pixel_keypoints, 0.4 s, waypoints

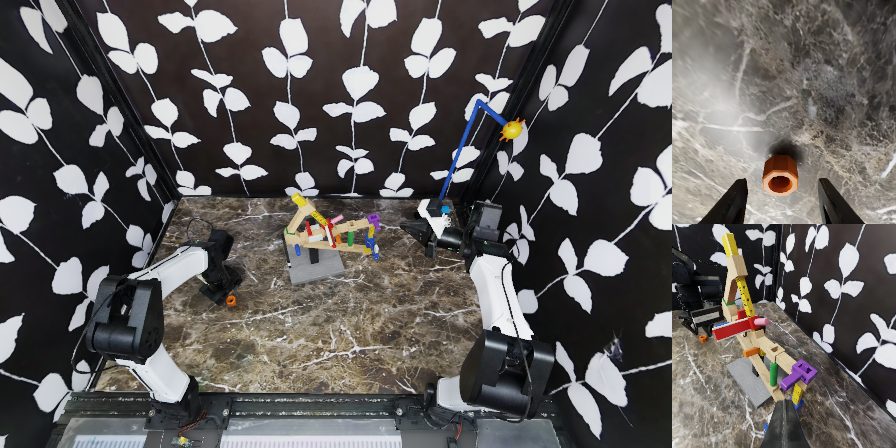R 175 6 769, -86 -25 45, 47 -75 47, 0. L -329 219 924, -2 62 79, 54 -65 53, 50. Camera 892, 1 -64 -77

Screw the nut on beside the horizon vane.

R617523500567508500570499500 L384583516403600510388623517
